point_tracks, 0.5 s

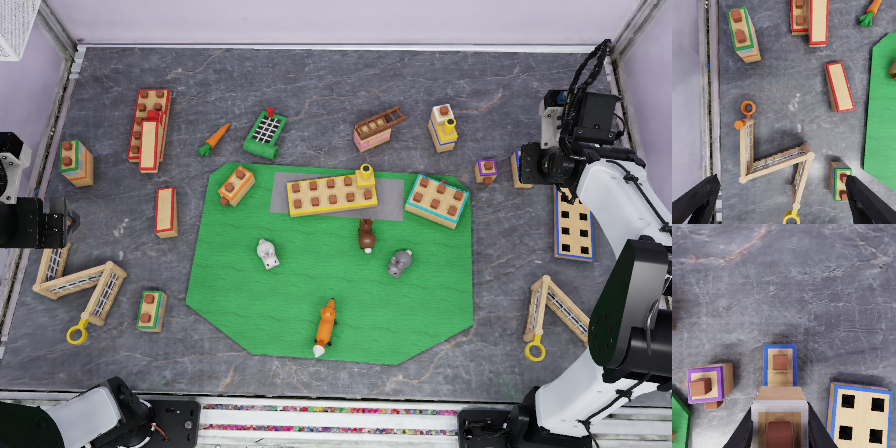R 349 -107 891, 3 -14 99, 100 2 -3, 31. L -424 -4 731, 4 -3 100, 100 1 -4, 92. Camera 863, -2 -38 -93
0: (563.3, 164.9, 0.773)
1: (520.6, 162.6, 0.892)
2: (550.1, 163.1, 0.891)
10: (-20.8, 223.3, 0.611)
11: (79.0, 221.3, 0.729)
12: (2.7, 220.5, 0.733)

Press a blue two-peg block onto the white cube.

0: (561.0, 166.3, 0.782)
1: (527.8, 164.7, 0.901)
2: (539.2, 164.9, 0.901)
10: (-20.8, 223.3, 0.611)
11: (79.1, 221.3, 0.729)
12: (2.8, 220.5, 0.733)
